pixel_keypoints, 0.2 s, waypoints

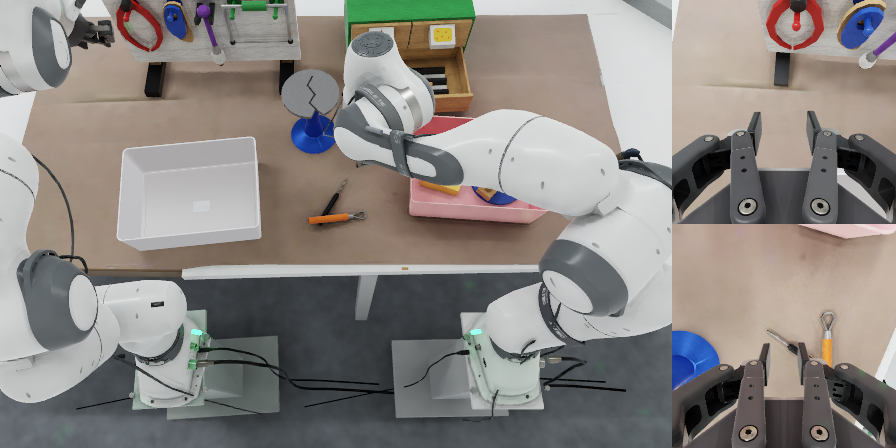R 53 -150 1100, -1 41 91, 16 90 -41, 28. L -490 -370 986, -3 -13 99, 100 -8 2, 44. Camera 1110, -1 -38 -92

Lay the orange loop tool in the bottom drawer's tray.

R526386492520412495524444494 L231205500275228500246231500
